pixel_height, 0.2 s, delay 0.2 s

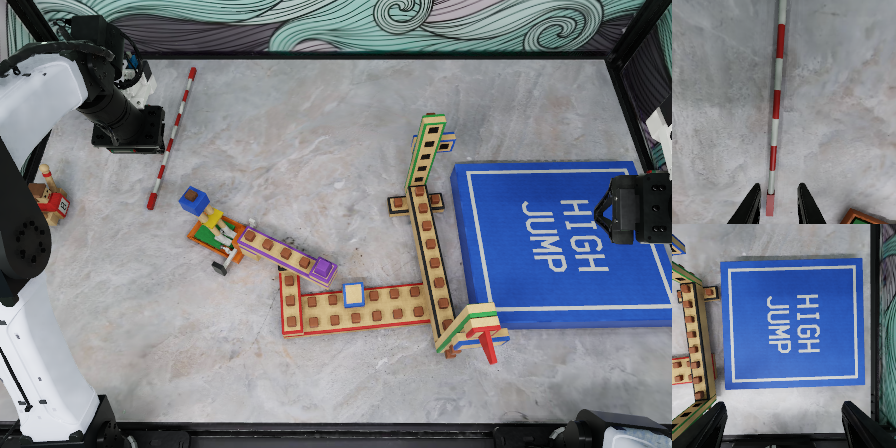R 337 462 247, 0 91 42, 100 0 -1, 82. L -311 643 472, 5 97 23, 100 -4 -3, 27. Camera 717, 0 89 45, 100 0 0

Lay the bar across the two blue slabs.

R639214256500500500501 L154147058504508504499
